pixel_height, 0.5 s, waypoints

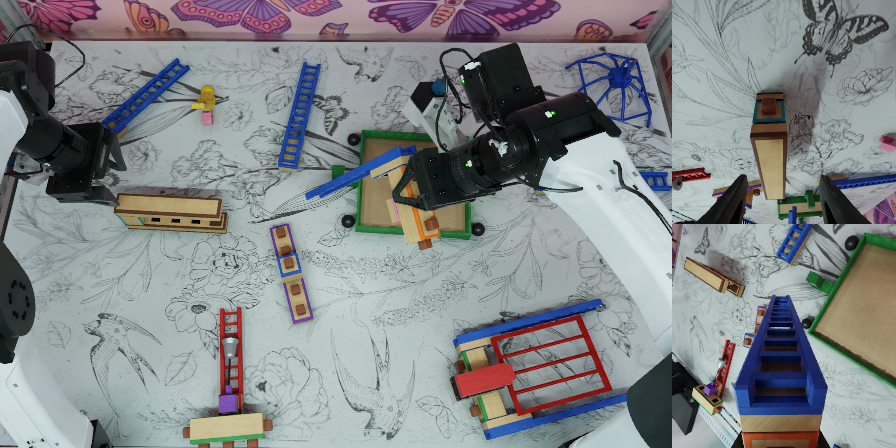R 92 664 333, -55 82 11, 79 48 38, 31. L -325 758 395, 26 96 5, 6 -7 100, 54. Camera 866, 0 92 40, 100 0 0

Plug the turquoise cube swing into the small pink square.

R410193202500500500469 L116194094492499500501
